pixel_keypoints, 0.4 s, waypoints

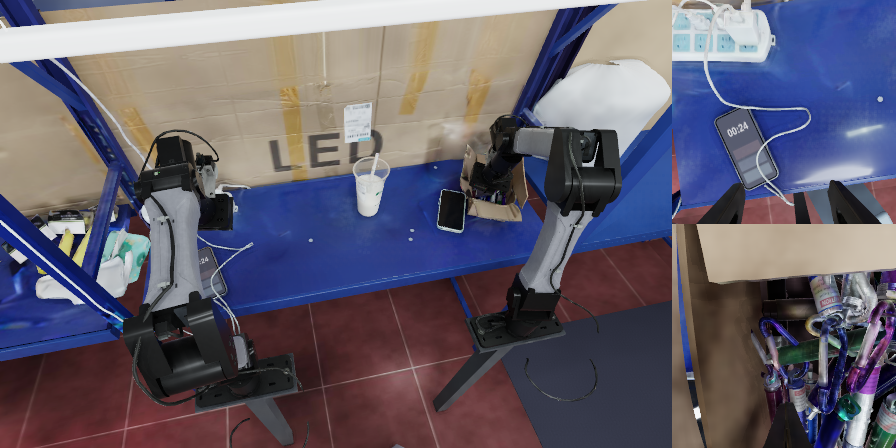R 415 -92 1057, -6 41 91, 94 32 -9, 0. L -258 -8 775, -2 19 98, 100 -4 3, 58. Camera 815, -1 -62 -79

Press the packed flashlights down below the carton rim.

R663424499641456499648459499 L360475500401493500361496500
